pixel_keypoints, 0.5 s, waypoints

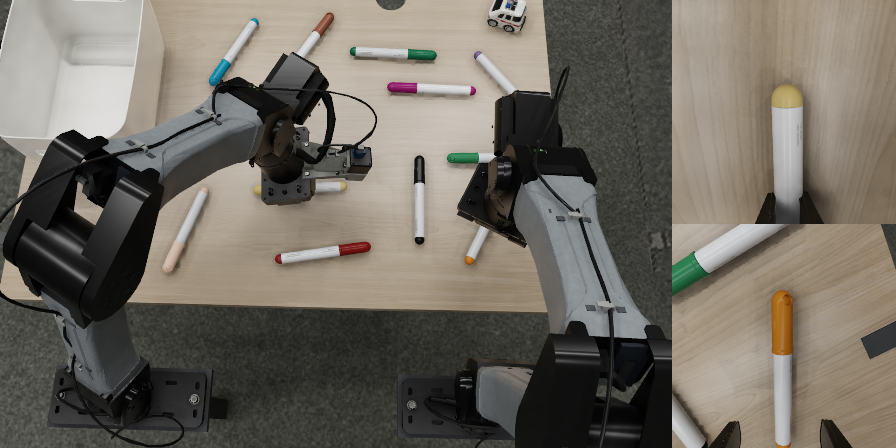R 214 -13 833, 9 14 99, 88 45 -14, 46. L -50 -54 901, 21 29 93, 4 95 -30, 13. Camera 855, 0 -31 -95

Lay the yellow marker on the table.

R674462500634468500682503500 L439379448470433458469404454
